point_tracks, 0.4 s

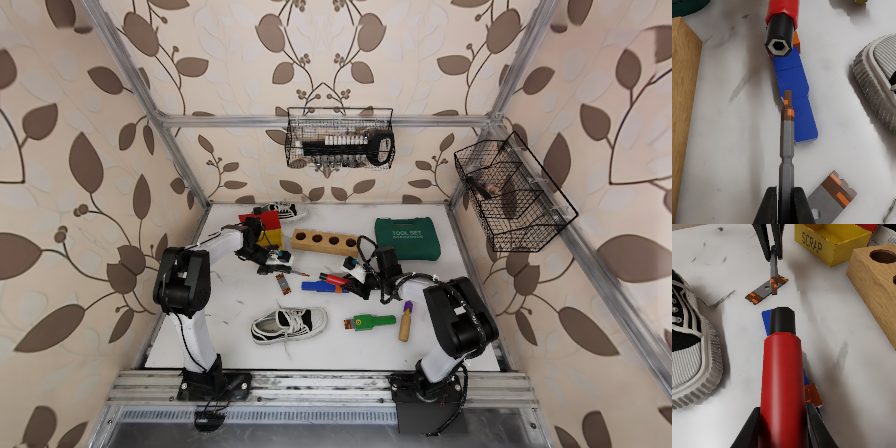R 31 200 911, -82 17 55, 30 -69 66, 29. L -172 161 941, 71 51 49, -25 83 -49, 9. Camera 912, -1 -63 -77
0: (376.5, 280.9, 0.845)
1: (342.9, 288.7, 0.896)
2: (346.9, 276.8, 0.927)
10: (258.1, 254.4, 0.883)
11: (285.7, 273.6, 0.934)
12: (288.6, 266.0, 0.948)

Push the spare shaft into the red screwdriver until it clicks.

0: (376.8, 283.0, 0.845)
1: (343.9, 288.7, 0.900)
2: (345.4, 283.8, 0.914)
10: (261.9, 255.2, 0.878)
11: (290.0, 273.4, 0.930)
12: (291.9, 268.2, 0.940)
